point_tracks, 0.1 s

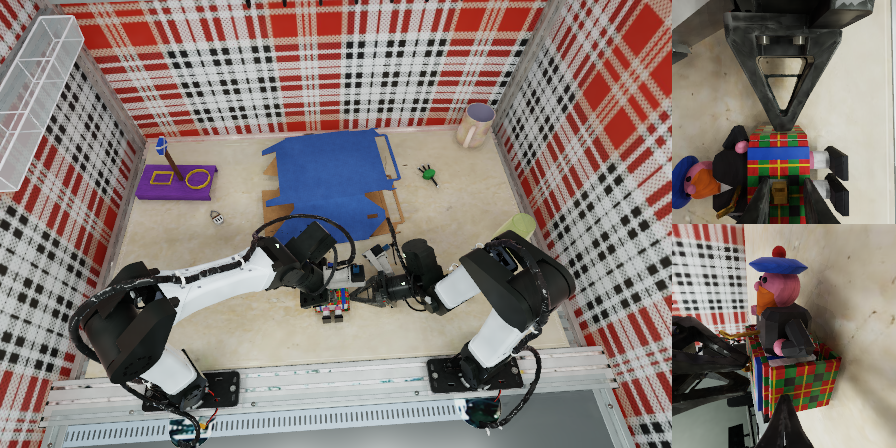R 43 172 858, -93 24 27, 35 40 85, 0. L -8 162 832, 46 45 76, 6 84 -54, 26. Camera 874, 0 -52 -86
0: (404.0, 286.6, 0.826)
1: (353.0, 295.5, 0.850)
2: (355.5, 297.4, 0.867)
10: (305.0, 276.4, 0.740)
11: (332.9, 303.9, 0.820)
12: (331.8, 285.0, 0.844)

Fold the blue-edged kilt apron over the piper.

10: (303.7, 274.3, 0.733)
11: (332.5, 302.1, 0.812)
12: (331.7, 283.3, 0.836)
